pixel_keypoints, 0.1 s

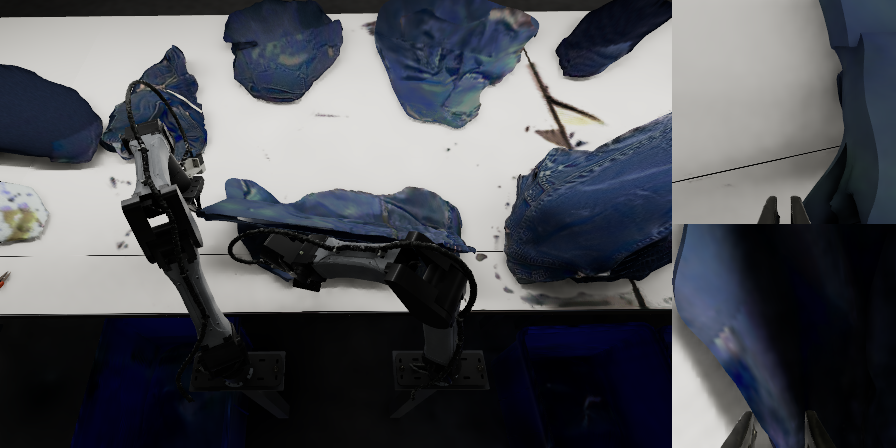R -57 106 980, 1 8 100, 21 -97 7, 29. L -358 -40 1006, 16 57 81, 98 1 -20, 9. Camera 952, -1 -52 -85

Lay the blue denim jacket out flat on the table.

R471564496472576498476542496 L338430500365477501357477499
